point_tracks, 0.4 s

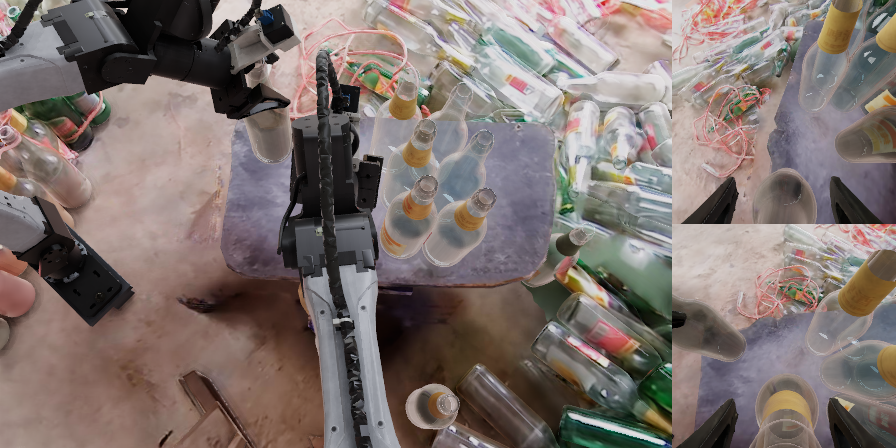R 3 -86 721, 7 -44 89, 99 14 0, 66. L -83 -197 747, 69 1 72, 24 94 -24, 67. Camera 1076, 0 -34 -94
0: (332.0, 195.0, 0.614)
1: (306.1, 154.2, 0.721)
2: (370.9, 163.5, 0.721)
10: (198.8, 60.6, 0.661)
11: (282.5, 108.2, 0.737)
12: (268.7, 52.8, 0.758)

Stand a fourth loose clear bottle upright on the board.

0: (354.4, 256.7, 0.588)
1: (316.3, 216.6, 0.700)
2: (385.9, 217.5, 0.700)
10: (143.5, 76.4, 0.641)
11: (226.8, 137.6, 0.719)
12: (220.5, 79.2, 0.747)
